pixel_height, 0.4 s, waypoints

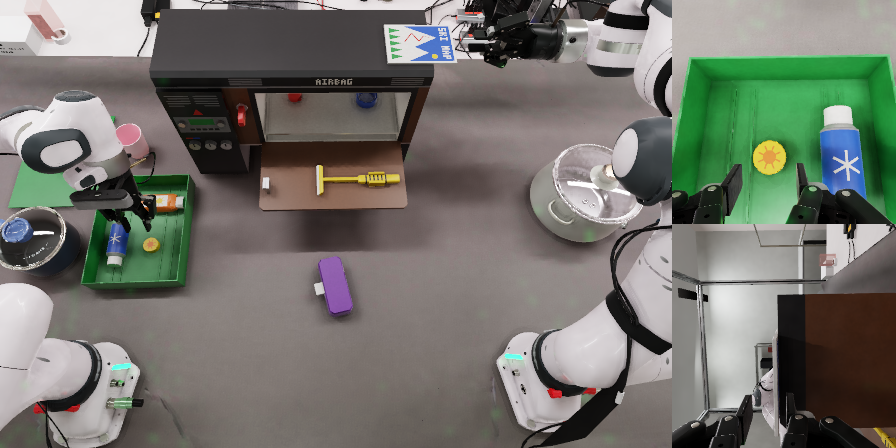R 331 647 714, -100 0 -4, 0 100 0, 32. L -475 959 389, 5 90 -42, -100 3 -5, 49. Camera 1049, 3 92 39, 100 -3 0

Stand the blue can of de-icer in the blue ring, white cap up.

R476042401500500500499 L102216117535502505501
